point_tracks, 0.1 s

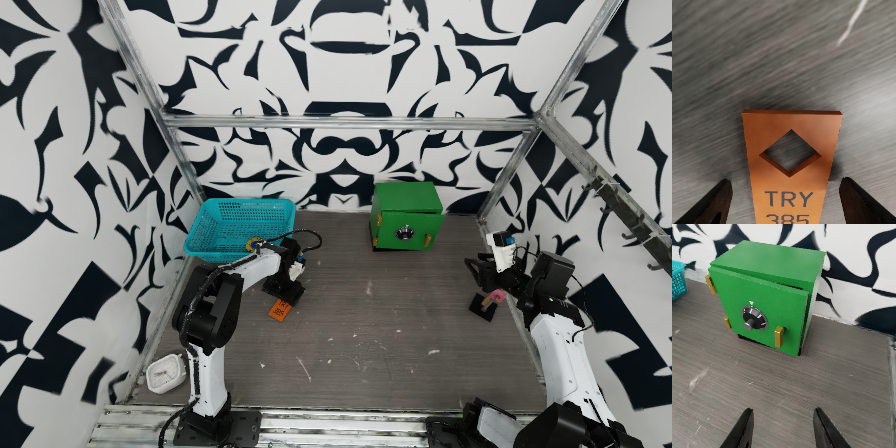R 370 94 745, -34 -35 87, 93 -28 25, 42. L -164 240 915, -1 65 76, 89 35 -29, 76. Camera 873, 1 -65 -76
0: (516.4, 283.5, 0.640)
1: (466.1, 263.1, 0.737)
2: (484.9, 255.7, 0.753)
10: (280.4, 279.5, 0.824)
11: (298.1, 304.2, 0.901)
12: (273.4, 291.6, 0.929)

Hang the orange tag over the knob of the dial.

0: (516.3, 283.0, 0.639)
1: (465.1, 262.8, 0.733)
2: (483.5, 255.2, 0.751)
10: (280.9, 281.5, 0.825)
11: (298.4, 306.3, 0.902)
12: (273.7, 293.7, 0.930)
